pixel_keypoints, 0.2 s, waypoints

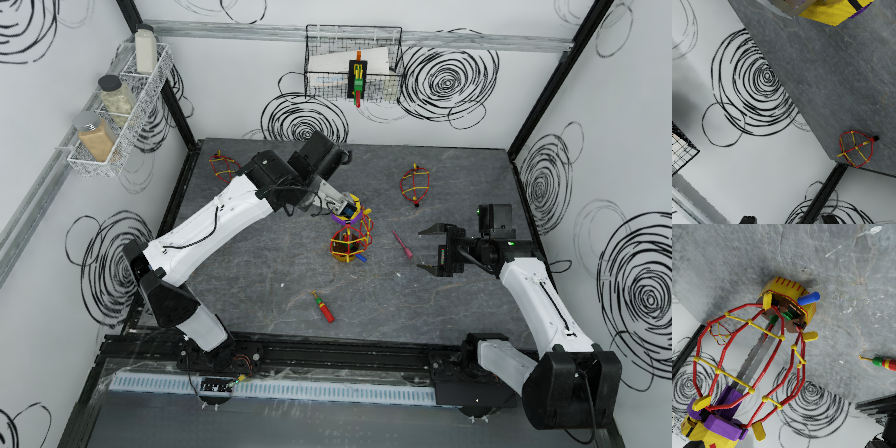R 211 62 862, -67 1 74, -8 99 -8, 74. L -57 -100 781, 1 -24 97, -55 81 21, 30. Camera 930, 1 -55 -84

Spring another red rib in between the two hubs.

R624531458584493475585557488 L462432515463431513470395502
